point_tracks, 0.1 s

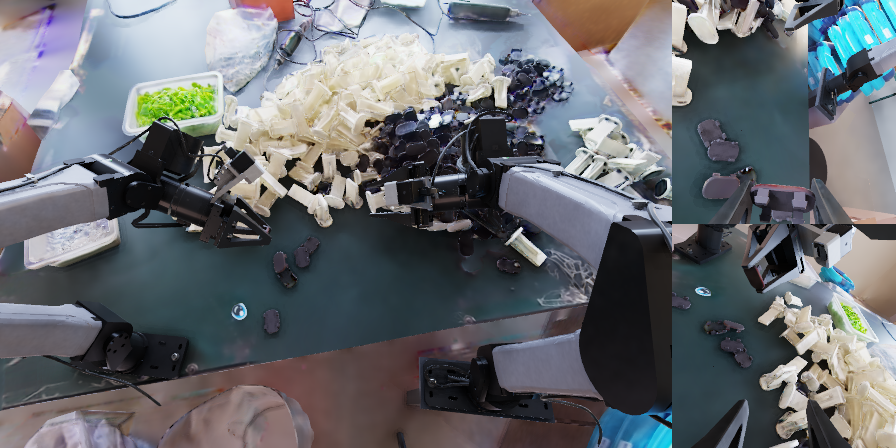R 68 -41 569, -92 7 38, -8 -100 -1, 46. L -122 15 561, 87 38 30, 17 33 -93, 43. Camera 632, -4 -48 -87
0: (450.1, 192.7, 0.523)
1: (377.7, 219.5, 0.569)
2: (374.6, 180.8, 0.568)
10: (191.9, 204.6, 0.525)
11: (262.8, 240.1, 0.532)
12: (263.9, 226.9, 0.590)

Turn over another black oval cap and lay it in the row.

0: (451.4, 198.3, 0.526)
1: (380.2, 228.9, 0.568)
2: (375.6, 190.0, 0.573)
10: (185.7, 213.3, 0.502)
11: (253.5, 258.7, 0.534)
12: (252.8, 242.7, 0.580)
